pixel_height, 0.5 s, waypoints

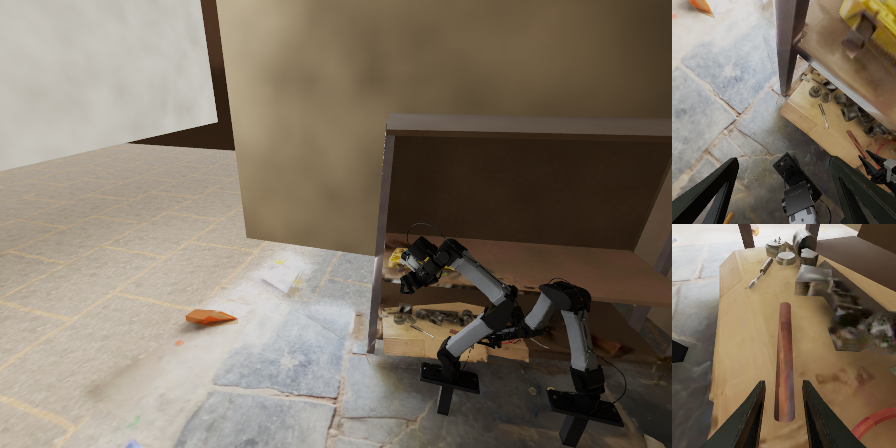R 635 1081 1122, -75 56 35, 42 1 91, 39. L 285 735 1022, -29 86 41, 83 2 55, 92. Camera 1232, 0 42 91, 100 0 0

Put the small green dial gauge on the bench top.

R481332188499505500501 L412288496
